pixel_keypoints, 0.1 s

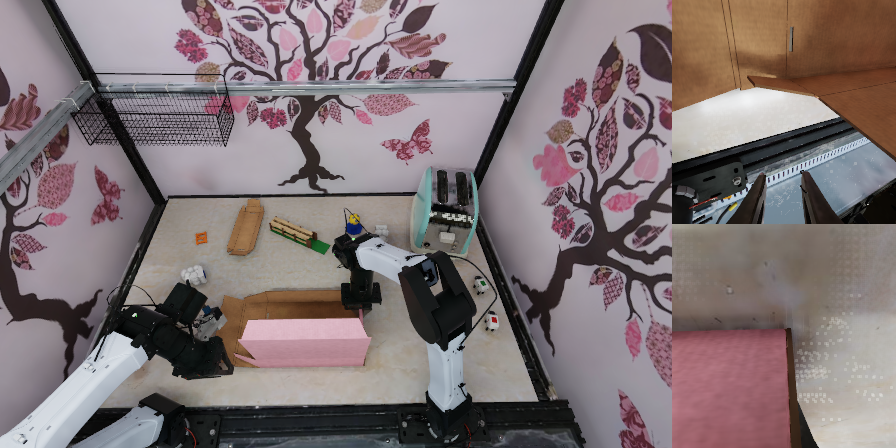R 66 245 912, 1 79 61, 100 -2 0, 9. L -249 323 734, 42 63 66, 91 -30 -29, 26. Camera 879, 0 -65 -76

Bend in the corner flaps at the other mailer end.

R525594485521639485528639485 L358684541399709548392711537
